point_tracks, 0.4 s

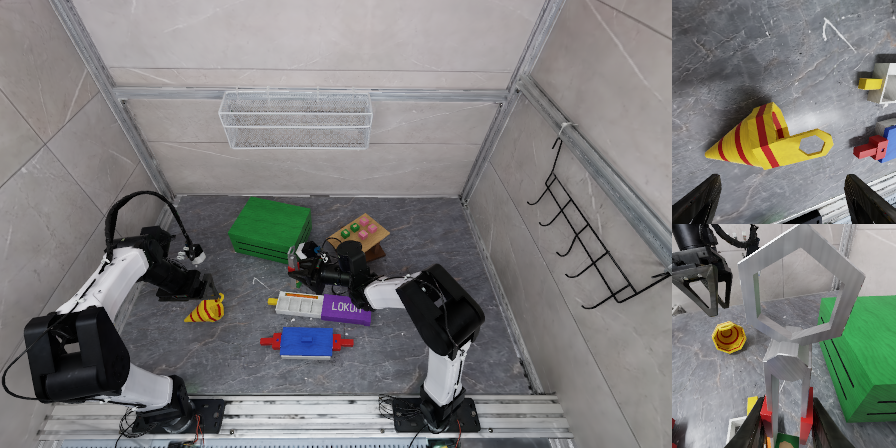R -113 126 865, -94 -7 34, 28 -72 64, 29. L -365 193 835, 31 55 77, 95 -11 -29, 88. Camera 877, 1 -65 -76
0: (335.9, 274.8, 0.825)
1: (292.0, 276.8, 0.850)
2: (298.4, 262.5, 0.881)
10: (167.1, 277.2, 0.742)
11: (216.5, 295.2, 0.819)
12: (183.3, 297.1, 0.851)

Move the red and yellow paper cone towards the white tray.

0: (332.1, 281.0, 0.841)
1: (289.0, 282.9, 0.862)
2: (293.0, 271.2, 0.886)
10: (166.1, 277.7, 0.738)
11: (210.2, 306.0, 0.803)
12: (188.8, 286.7, 0.862)
